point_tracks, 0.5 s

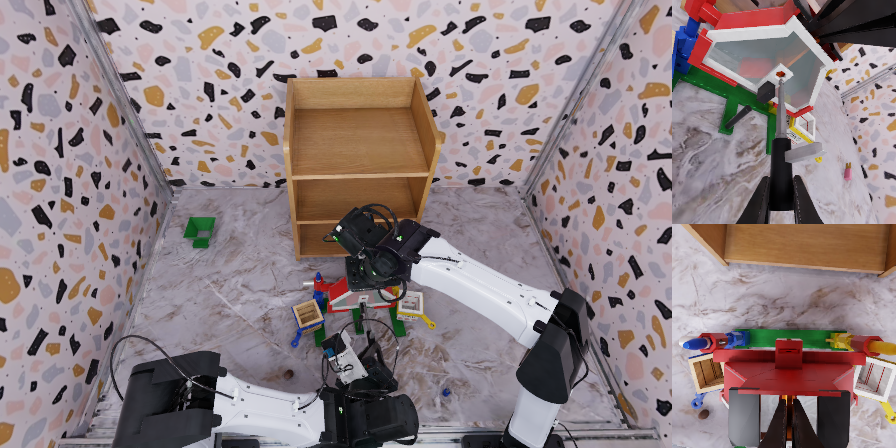R 61 113 806, -11 29 95, 99 -7 13, 3. L 73 252 762, 22 -47 85, 74 -49 -47, 15. Camera 883, 2 -64 -77
0: (377.0, 267.7, 0.692)
1: (359.7, 278.1, 0.804)
2: (370.2, 277.2, 0.807)
10: (362.6, 402.5, 0.660)
11: (379.4, 347.2, 0.754)
12: (365.8, 353.0, 0.770)

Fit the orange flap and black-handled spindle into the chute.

0: (377.0, 267.7, 0.692)
1: (360.3, 278.1, 0.805)
2: (369.6, 277.3, 0.807)
10: (361.0, 398.7, 0.664)
11: (375.3, 345.8, 0.762)
12: (367.5, 349.2, 0.771)
